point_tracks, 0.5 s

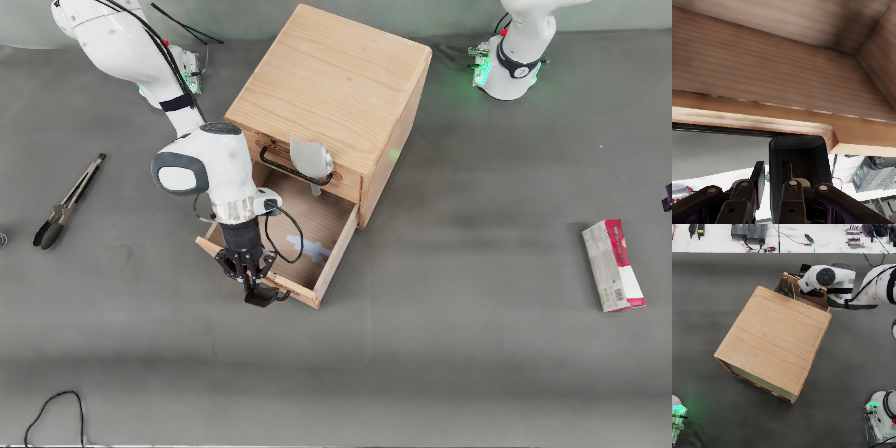R -184 135 879, 6 87 48, 99 3 -17, 19. Camera 1043, -3 -34 -94
0: (242.7, 238.8, 0.821)
1: (243.7, 285.3, 0.882)
2: (260.5, 286.2, 0.875)

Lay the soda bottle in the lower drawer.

0: (227.4, 219.1, 0.756)
1: (217.6, 269.9, 0.822)
2: (259.8, 272.2, 0.806)
